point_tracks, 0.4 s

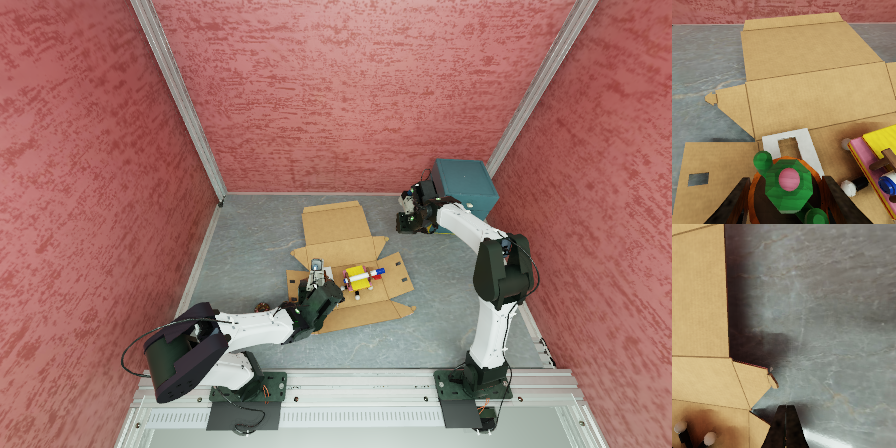R 225 17 972, -32 26 91, 94 3 33, 0. L -54 175 847, 3 -37 93, 100 3 -2, 52. Camera 869, 2 -64 -77
0: (418.9, 219.4, 0.863)
1: (396.3, 228.5, 0.969)
2: (401.1, 228.7, 0.975)
10: (314.9, 304.6, 0.735)
11: (330.3, 280.3, 0.846)
12: (307.5, 279.5, 0.848)

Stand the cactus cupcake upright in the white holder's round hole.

0: (418.8, 219.5, 0.863)
1: (396.3, 228.6, 0.969)
2: (401.1, 228.7, 0.976)
10: (325.3, 314.4, 0.730)
11: (336.9, 287.5, 0.841)
12: (314.6, 287.9, 0.840)
